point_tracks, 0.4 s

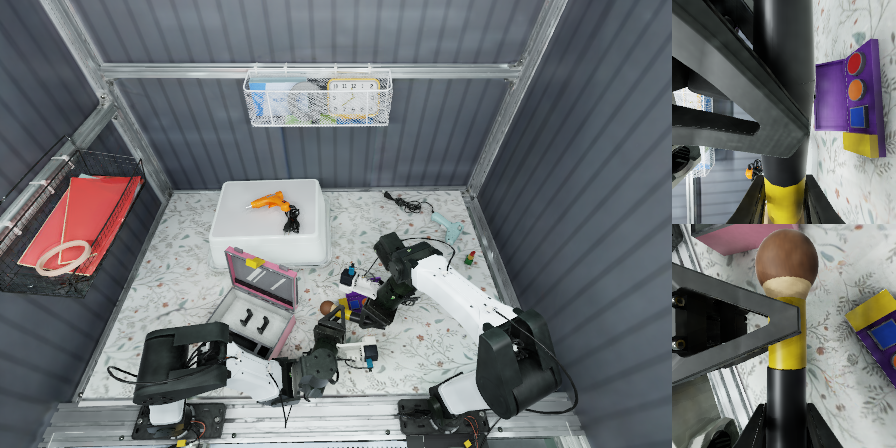R 72 233 774, -48 69 55, 37 -41 83, 24. L 11 223 793, 34 -63 70, 2 75 67, 24. Camera 867, -1 -64 -77
0: (394.2, 291.6, 0.709)
1: (363.0, 326.0, 0.756)
2: (368.3, 314.1, 0.793)
10: (322.6, 358.3, 0.709)
11: (340.7, 318.5, 0.808)
12: (340.4, 308.6, 0.778)

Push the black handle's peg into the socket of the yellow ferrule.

0: (393.6, 291.5, 0.709)
1: (363.5, 322.6, 0.765)
2: (365.8, 317.2, 0.782)
10: (322.3, 358.3, 0.710)
11: (341.0, 320.0, 0.811)
12: (340.8, 307.8, 0.775)
